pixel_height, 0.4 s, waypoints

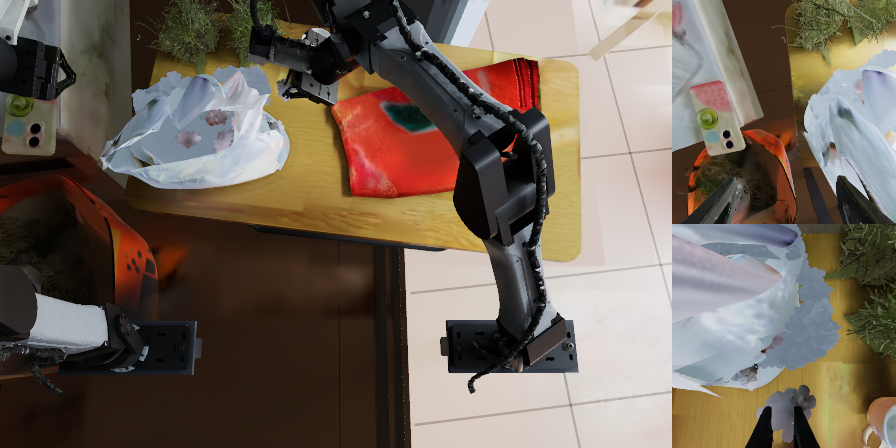R -53 753 404, -59 81 2, 10 5 99, 17. L -367 615 350, 9 92 37, 98 -1 -22, 70. Camera 871, 3 97 23, 100 -3 0

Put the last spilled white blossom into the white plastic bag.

R242081158505534504496 L042072255500500501501
